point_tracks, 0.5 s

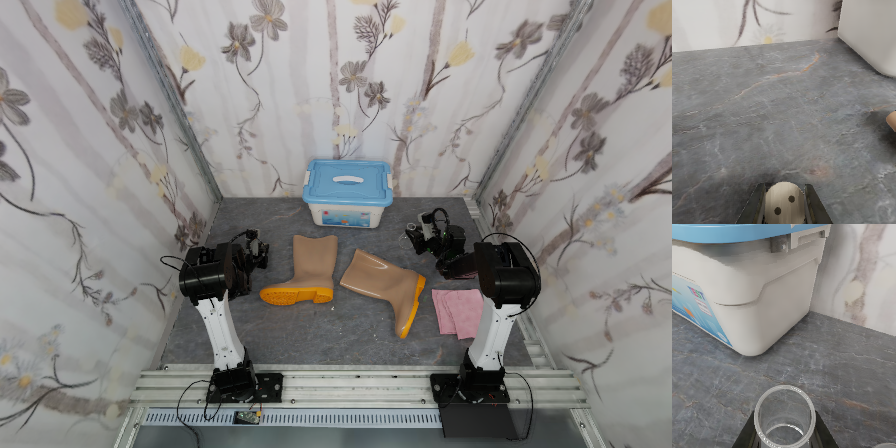R 280 25 1010, -50 -45 74, 85 -40 33, 31. L -277 86 1045, 24 -46 85, 97 18 -18, 25. Camera 882, -1 -64 -77
0: (436.8, 247.5, 0.922)
1: (406.5, 233.5, 1.002)
2: (417.0, 227.9, 1.019)
10: (247.4, 264.8, 0.943)
11: (269.2, 247.5, 1.041)
12: (258.3, 245.2, 1.049)

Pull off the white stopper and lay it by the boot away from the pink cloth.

0: (436.3, 248.2, 0.923)
1: (407.5, 233.7, 1.006)
2: (415.8, 229.4, 1.019)
10: (247.7, 265.0, 0.944)
11: (266.0, 247.0, 1.045)
12: (261.2, 246.0, 1.049)
